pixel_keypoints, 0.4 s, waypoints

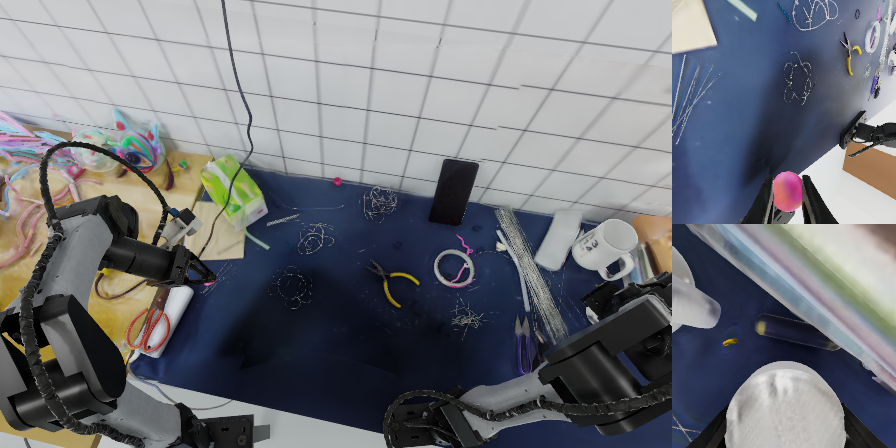R 572 186 790, 39 18 90, 54 75 -38, 69. L -248 104 721, 68 35 64, 73 -21 -66, 21. Camera 819, 0 -46 -89

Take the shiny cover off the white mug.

R785636506748601510790666499 L335541487403564484393570479
